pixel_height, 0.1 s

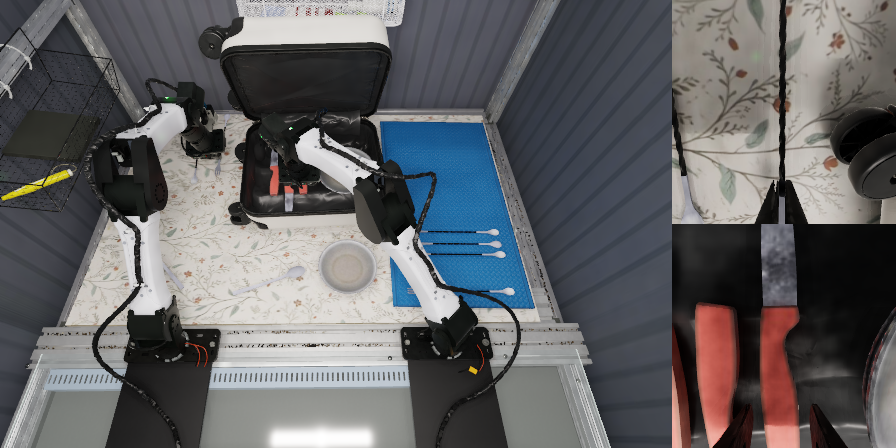R -84 770 602, 2 95 32, 100 -2 1, 39. L -332 776 695, 10 94 31, 99 -12 4, 6. Camera 827, 1 86 52, 100 -1 0

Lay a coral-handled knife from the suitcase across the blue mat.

R302180059502500502501 L218156051500500500494
